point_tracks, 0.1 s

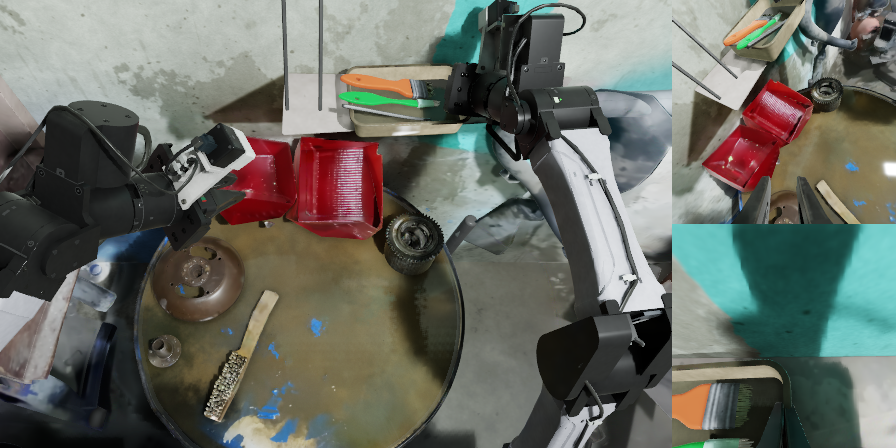R 184 -208 748, -20 -38 90, 97 5 24, 2. L -126 -42 605, 61 -18 77, 49 85 -19, 20. Camera 855, 3 -48 -88
0: (499.4, 97.1, 0.639)
1: (452.9, 83.6, 0.745)
2: (466.6, 85.4, 0.750)
10: (140.6, 203.4, 0.512)
11: (238.6, 203.0, 0.601)
12: (223.6, 175.0, 0.609)

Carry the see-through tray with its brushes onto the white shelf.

0: (508.6, 91.4, 0.647)
1: (465.3, 77.6, 0.753)
2: (477.5, 79.6, 0.758)
10: (131.8, 209.3, 0.500)
11: (234.4, 208.9, 0.587)
12: (219.7, 179.9, 0.595)
